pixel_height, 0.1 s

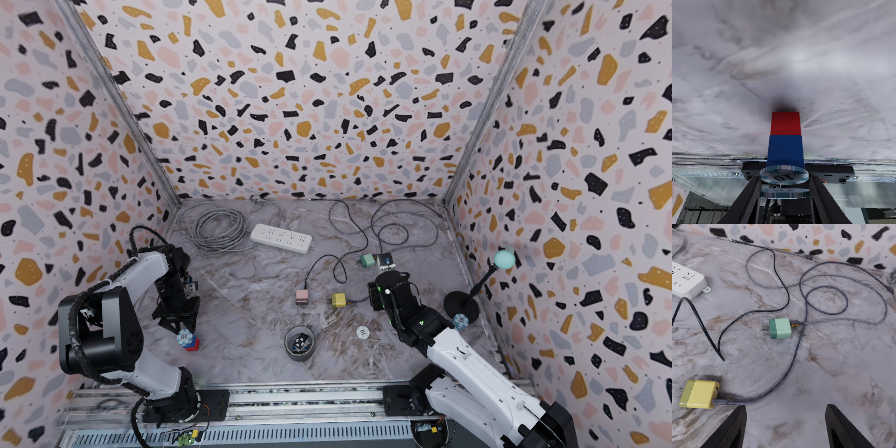R 153 716 404, -5 57 82, 98 -13 15, 59. L -401 808 296, 4 93 -38, 100 0 9, 37. Camera 887, 2 76 65, 100 -3 0

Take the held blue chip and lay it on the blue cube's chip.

R384281171500500500501 L185331078498500499496
